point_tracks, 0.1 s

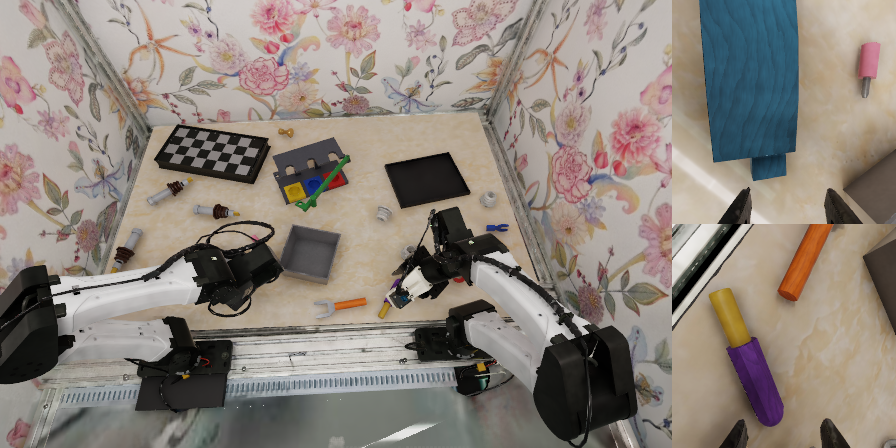R 153 131 823, -50 36 79, -55 -83 2, 43. L -208 132 833, -8 8 99, 63 -77 12, 44. Camera 834, -3 -53 -85
0: (440.6, 267.2, 0.729)
1: (410.0, 292.2, 0.823)
2: (394.9, 269.4, 0.824)
10: (237.2, 285.1, 0.714)
11: (255.9, 269.9, 0.837)
12: (237.9, 291.4, 0.829)

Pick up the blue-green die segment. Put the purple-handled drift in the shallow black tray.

0: (434.7, 263.7, 0.743)
1: (408.0, 294.7, 0.828)
2: (392.2, 272.7, 0.838)
10: (243.6, 283.6, 0.734)
11: (256.1, 272.4, 0.858)
12: (237.6, 293.1, 0.843)
